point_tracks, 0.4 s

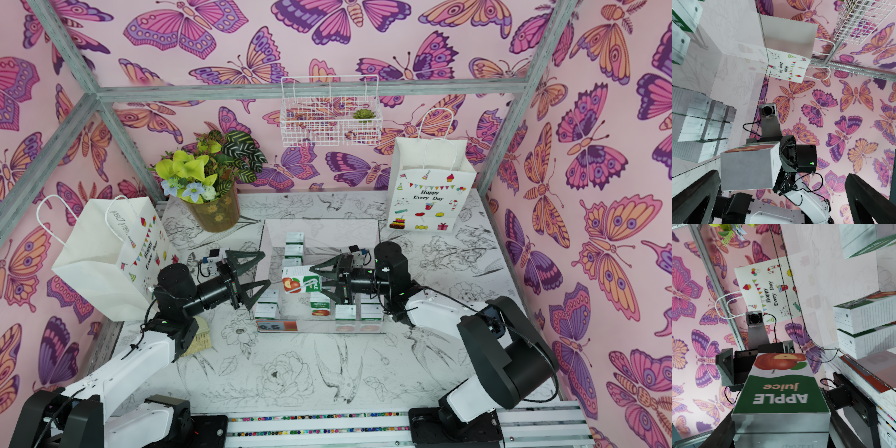R -46 126 819, -97 -2 23, 11 82 56, 49. L -167 105 798, 83 -37 41, -1 -76 -66, 92. Camera 919, -1 -62 -78
0: (367.7, 281.1, 0.792)
1: (314.3, 266.8, 0.799)
2: (318.5, 288.6, 0.838)
10: (210.5, 293.9, 0.748)
11: (258.6, 252.9, 0.761)
12: (265.8, 285.9, 0.834)

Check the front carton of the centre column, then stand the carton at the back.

0: (369.8, 275.5, 0.776)
1: (315.6, 261.7, 0.773)
2: (317.3, 278.7, 0.811)
10: (210.1, 293.2, 0.747)
11: (258.2, 252.1, 0.758)
12: (265.7, 285.2, 0.833)
